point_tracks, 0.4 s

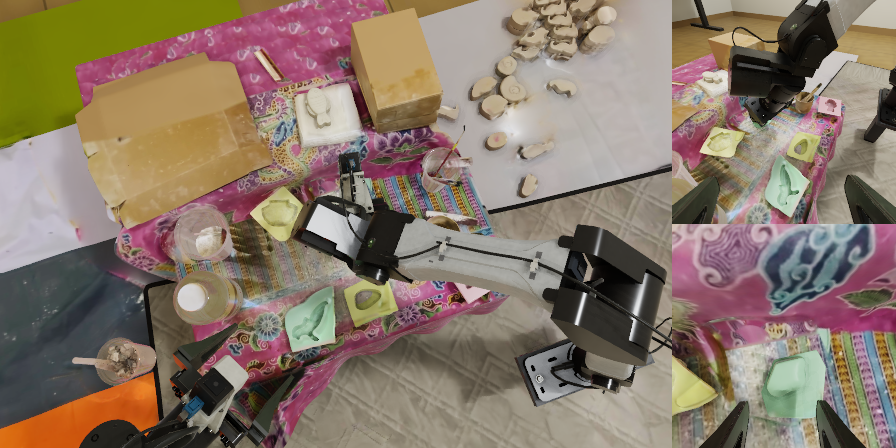R 26 -22 828, -8 -34 94, 99 -14 3, 48. L -94 162 595, 63 -61 48, 75 64 -18, 91. Camera 843, 0 -25 -97
0: (360.2, 236.7, 0.715)
1: (331.3, 213.6, 0.827)
2: (371.7, 208.0, 0.829)
10: (179.7, 439.2, 0.537)
11: (291.5, 390.1, 0.585)
12: (225.5, 326.9, 0.605)

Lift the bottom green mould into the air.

0: (359.2, 230.9, 0.742)
1: (331.9, 209.7, 0.854)
2: (370.5, 204.2, 0.856)
10: (179.9, 439.2, 0.537)
11: (292.0, 390.6, 0.585)
12: (225.3, 326.6, 0.605)
